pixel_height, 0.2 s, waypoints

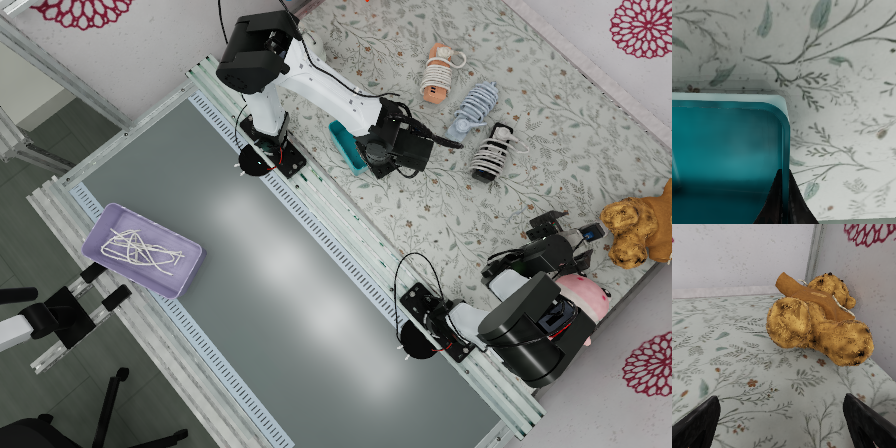R 539 776 112, 88 27 40, 43 -7 -90, 92. L 103 821 301, 10 98 16, 52 8 -85, 3. Camera 864, 0 99 17, 100 0 0

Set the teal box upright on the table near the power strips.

R575234088 L379160039503499497525
